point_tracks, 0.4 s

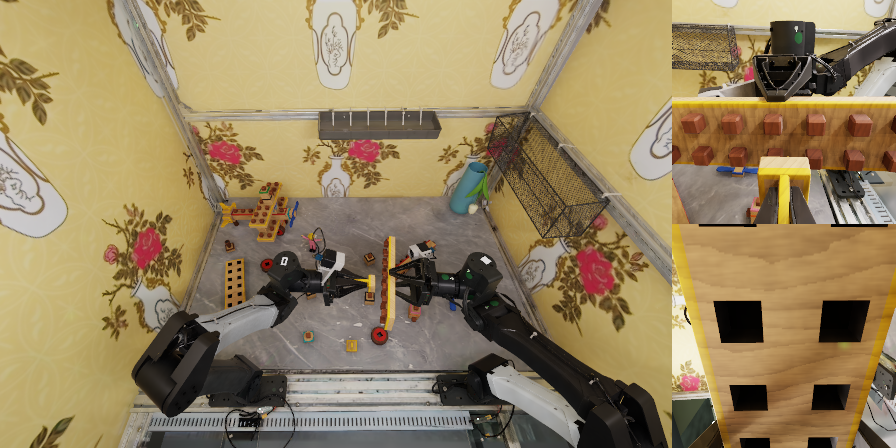R 138 136 667, -99 -7 11, 4 68 73, 63. L 63 142 675, 100 1 -9, -7 75 -66, 5. Camera 882, -2 -65 -76
0: (445.2, 285.2, 0.653)
1: (395.5, 270.8, 0.637)
2: (391.5, 289.4, 0.697)
10: (313.1, 281.1, 0.686)
11: (361.9, 287.3, 0.667)
12: (362.0, 278.1, 0.683)

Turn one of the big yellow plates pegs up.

0: (445.4, 287.7, 0.653)
1: (394.5, 280.3, 0.648)
2: (392.6, 289.6, 0.679)
10: (312.9, 283.4, 0.691)
11: (361.3, 289.5, 0.674)
12: (361.5, 282.3, 0.687)
